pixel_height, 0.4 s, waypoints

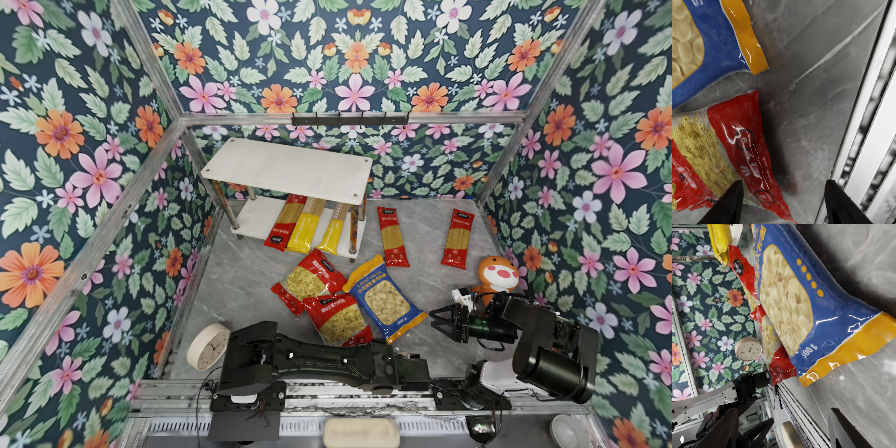R 286 808 290, -89 34 30, 30 94 -18, 58. L 85 805 180, 1 92 38, 10 38 -92, 56. Camera 897, -1 78 63, 100 1 0

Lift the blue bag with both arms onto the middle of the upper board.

R435320089500500500501 L386350100553520500502
